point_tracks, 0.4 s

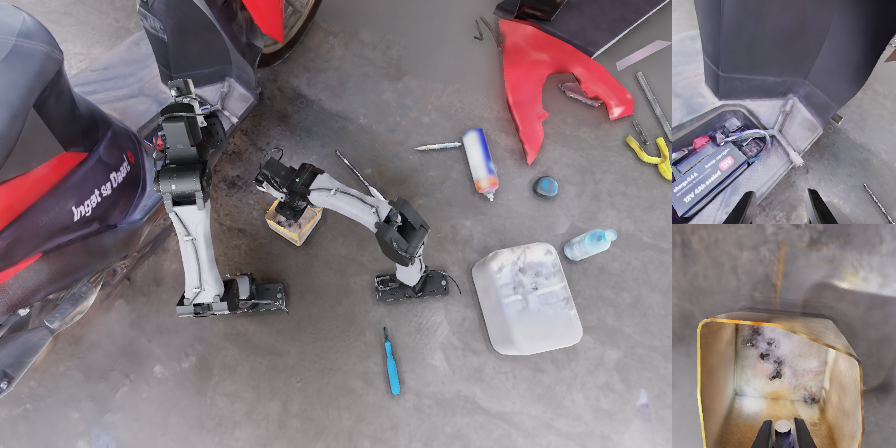R -117 -46 1231, -20 18 96, 48 -84 26, 14. L -278 -226 969, -8 -64 77, 98 -20 -7, 32. Camera 1298, 0 -27 -96
0: (297.7, 196.0, 1.116)
1: (289.1, 212.0, 1.227)
2: (295.4, 201.6, 1.236)
10: (195.7, 145.8, 0.877)
11: (216.4, 114.4, 0.968)
12: (192.9, 119.5, 0.971)

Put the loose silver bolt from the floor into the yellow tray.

0: (298.4, 196.4, 1.093)
1: (287.7, 208.8, 1.205)
2: (293.0, 200.4, 1.211)
10: (195.6, 145.8, 0.877)
11: (216.5, 114.3, 0.967)
12: (192.8, 119.5, 0.971)
